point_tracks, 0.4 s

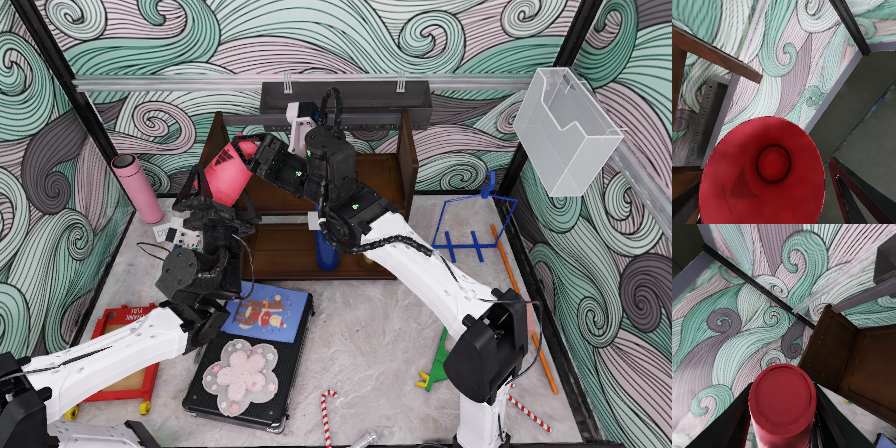R -149 -128 667, -81 -44 39, 34 18 92, 58. L -198 -71 661, -12 -93 34, -47 -24 -85, 96. Camera 880, -1 -65 -76
0: (303.7, 176.7, 0.621)
1: (235.8, 140.7, 0.631)
2: (260.8, 157.2, 0.703)
10: (221.2, 249.6, 0.620)
11: (192.7, 169.6, 0.612)
12: (242.7, 192.7, 0.710)

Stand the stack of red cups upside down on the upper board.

0: (305.1, 176.0, 0.617)
1: (243.6, 144.2, 0.645)
2: (255.8, 152.0, 0.680)
10: (223.6, 274.4, 0.617)
11: (202.1, 192.8, 0.614)
12: (245.5, 218.2, 0.714)
